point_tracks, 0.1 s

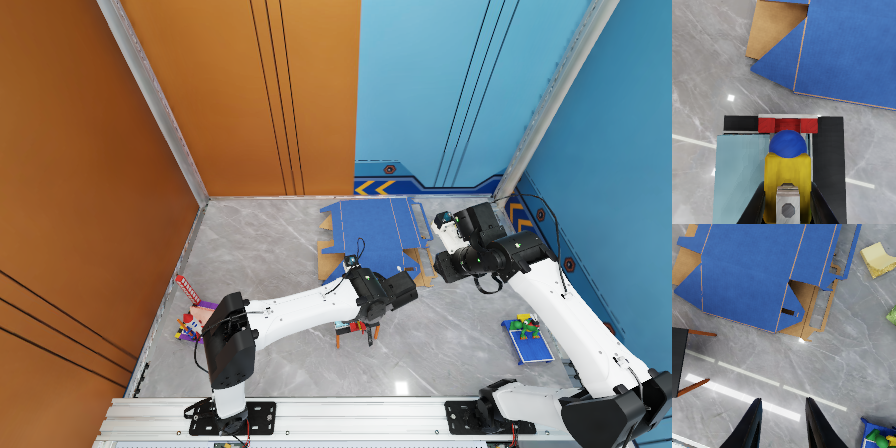R 260 100 752, -15 22 96, 94 -28 21, 34. L 48 200 789, -9 19 98, 98 -17 13, 28. Camera 875, -1 -65 -76
0: (471.9, 260.3, 0.637)
1: (433.9, 268.9, 0.747)
2: (453.1, 262.2, 0.758)
10: (363.4, 305.9, 0.672)
11: (364.1, 301.1, 0.792)
12: (345.8, 304.9, 0.786)

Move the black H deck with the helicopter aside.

0: (477.9, 261.6, 0.631)
1: (435.3, 271.5, 0.739)
2: (462.2, 262.7, 0.754)
10: (363.1, 303.8, 0.665)
11: (363.2, 299.4, 0.784)
12: (346.8, 302.9, 0.779)
